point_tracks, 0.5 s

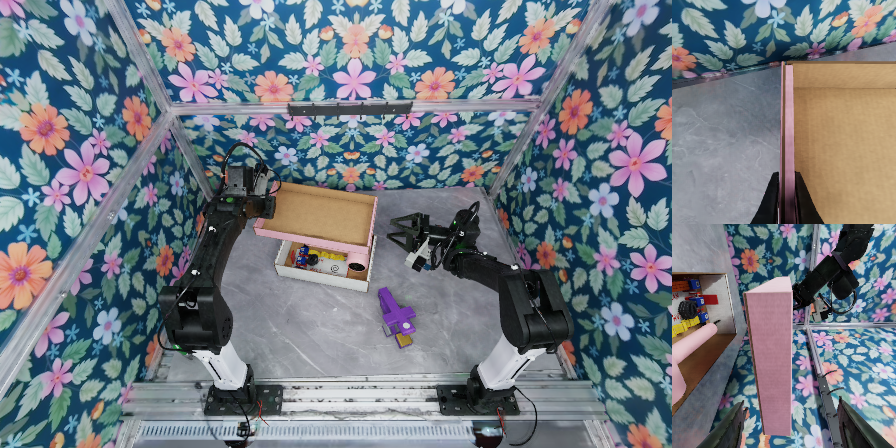R 161 17 830, -98 -15 13, -1 -60 -80, 67. L -211 -60 896, 14 -11 98, 98 16 -12, 10. Camera 910, -2 -61 -79
0: (437.0, 236.8, 0.814)
1: (391.2, 238.8, 0.865)
2: (395.6, 220.6, 0.795)
10: (249.7, 206.2, 0.778)
11: (271.3, 205.1, 0.894)
12: (261.8, 203.6, 0.898)

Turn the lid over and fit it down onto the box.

0: (435.3, 235.8, 0.818)
1: (389.8, 237.5, 0.870)
2: (394.1, 219.2, 0.800)
10: (247.9, 207.7, 0.761)
11: (269.2, 205.6, 0.878)
12: (262.9, 204.5, 0.880)
